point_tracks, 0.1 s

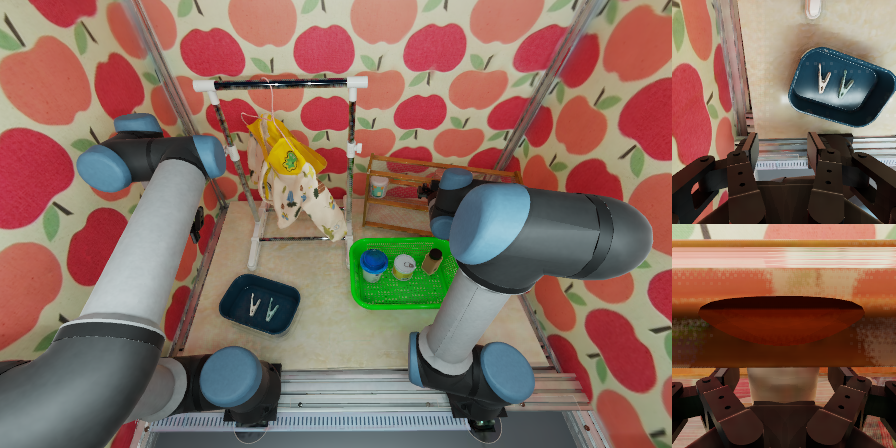R 374 -137 1011, 23 -52 82, 97 17 -16, 77. L -395 34 713, 2 82 57, 100 -2 -1, 44. Camera 893, -2 -65 -76
0: (439.5, 201.8, 0.912)
1: (423.4, 185.3, 1.019)
2: (450.4, 189.2, 1.003)
10: (168.1, 196.9, 0.645)
11: (197.2, 236.9, 0.713)
12: (173.0, 237.3, 0.713)

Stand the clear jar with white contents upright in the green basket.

0: (439.7, 201.7, 0.912)
1: (428.9, 186.1, 1.015)
2: (444.8, 188.3, 1.006)
10: (168.0, 196.8, 0.645)
11: (197.2, 236.8, 0.713)
12: (172.9, 237.2, 0.713)
